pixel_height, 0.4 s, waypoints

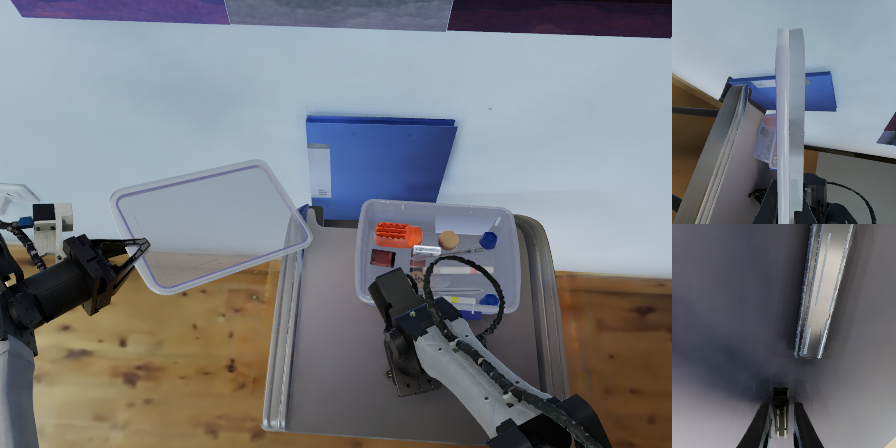R 96 900 173, -2 100 -1, 19 -1 -98, 17. L -272 664 287, 63 42 65, 40 -90 19, 9. Camera 919, -2 90 43, 100 2 0

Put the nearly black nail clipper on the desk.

R408366050500500501522 L191244229501518486491
